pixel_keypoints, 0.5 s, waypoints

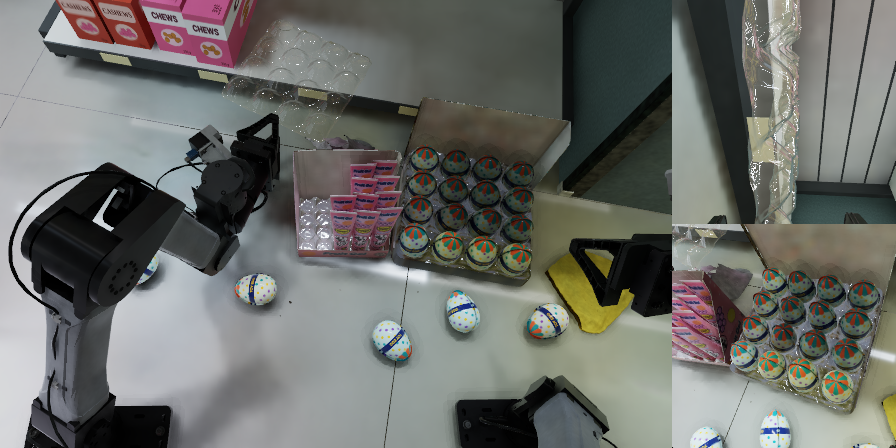R 306 24 532, -35 -36 87, 93 -4 35, 92. L -108 -160 820, 33 -83 45, 7 -46 -89, 53. Camera 785, 3 -39 -92

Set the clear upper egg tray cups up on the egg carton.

R874613501 L407446505431343510434381503
